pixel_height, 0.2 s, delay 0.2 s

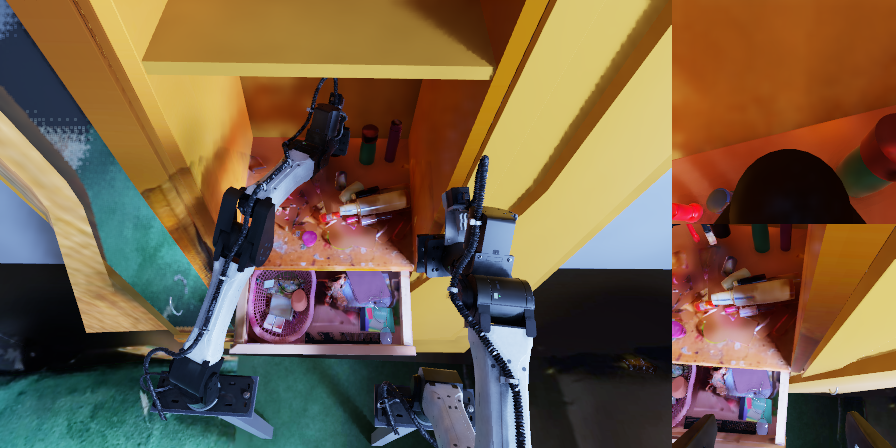R 203 619 361, -6 67 74, 100 0 7, 75. L 11 759 785, 22 49 84, 97 1 -26, 43. Camera 895, 1 84 54, 100 -2 0

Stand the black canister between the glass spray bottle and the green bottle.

R441241276500500500501 L340137099506490496488
